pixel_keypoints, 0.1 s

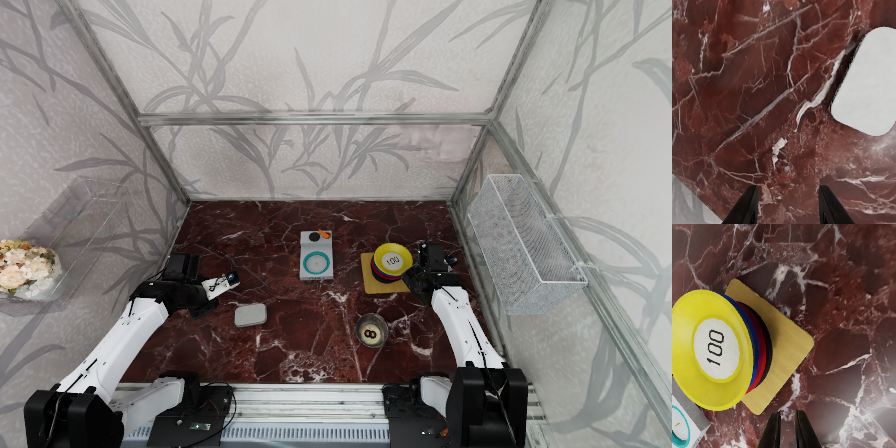R 235 176 862, 2 18 98, 57 80 -15, 12. L -365 217 840, 3 28 96, 50 83 -26, 39. Camera 905, -1 -63 -78

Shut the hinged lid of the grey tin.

R589589500575582499579592501 L353608500380620505369591501
